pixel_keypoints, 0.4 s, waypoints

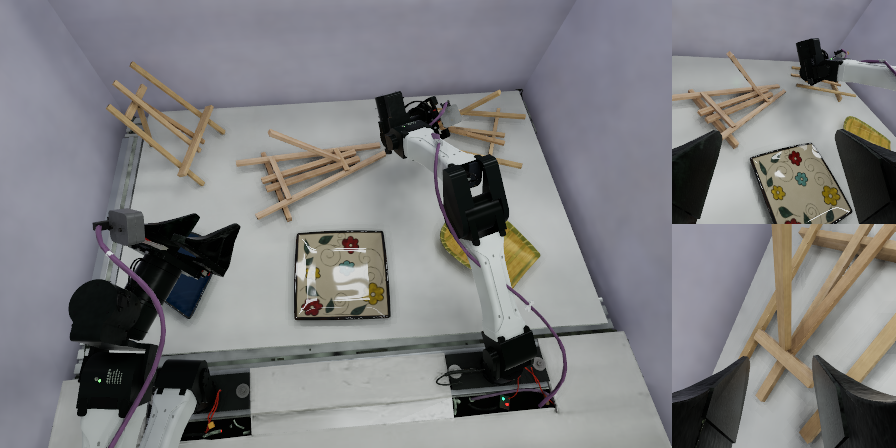R 264 -267 1044, 82 -37 43, 38 92 7, 50. L -203 -1 641, 38 -85 35, 84 16 -52, 94. Camera 884, -1 -47 -88

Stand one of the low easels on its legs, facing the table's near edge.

R588357528617323525626355522 L335600500
